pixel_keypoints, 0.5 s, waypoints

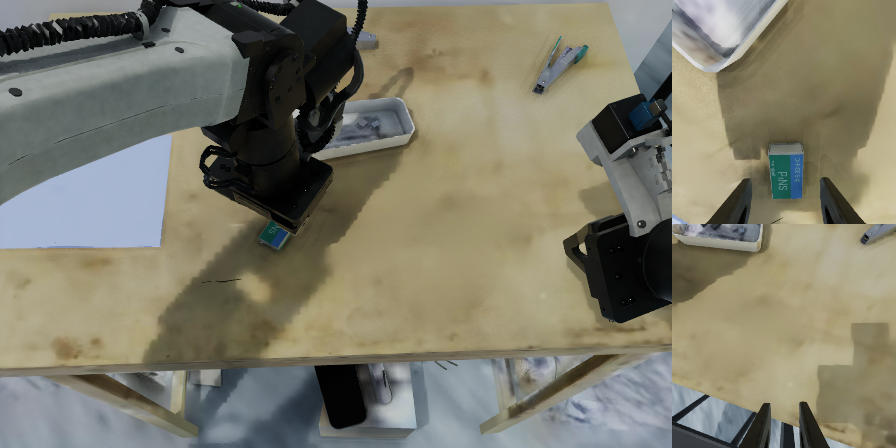R 213 16 470, -20 -9 98, 94 -31 17, 20. L -60 -13 592, 2 43 90, 86 46 -24, 48. Camera 555, 1 -45 -89

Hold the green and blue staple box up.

R863562500727541499771517501 L434409536472521526418477526
